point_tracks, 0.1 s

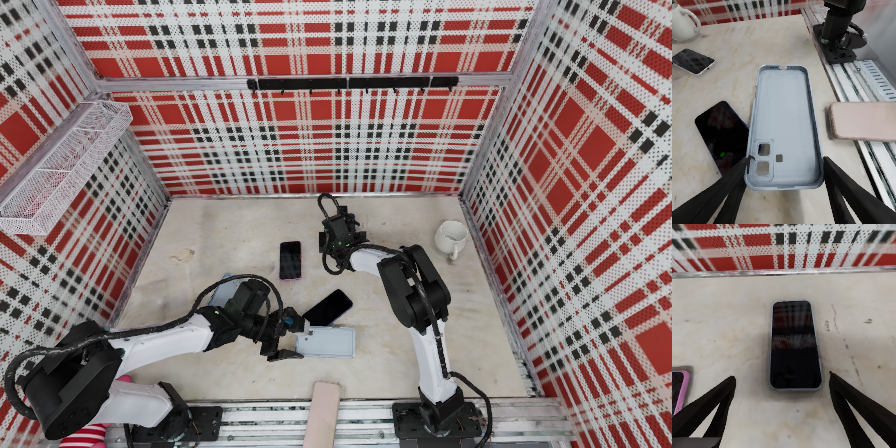R 18 47 1039, -1 -16 99, 100 -1 1, 96. L -88 295 802, 80 41 44, -9 80 -60, 75. Camera 881, 0 -64 -77
0: (342.8, 246.7, 0.921)
1: (323.9, 238.5, 1.039)
2: (359.1, 238.2, 1.040)
10: (258.6, 327.3, 0.749)
11: (298.4, 359.8, 0.774)
12: (304.1, 321.8, 0.830)

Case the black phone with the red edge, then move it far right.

0: (316.5, 255.6, 0.876)
1: (299.2, 247.4, 0.993)
2: (336.1, 247.6, 0.997)
10: (249.8, 334.4, 0.761)
11: (292.1, 360.1, 0.794)
12: (293.7, 324.6, 0.848)
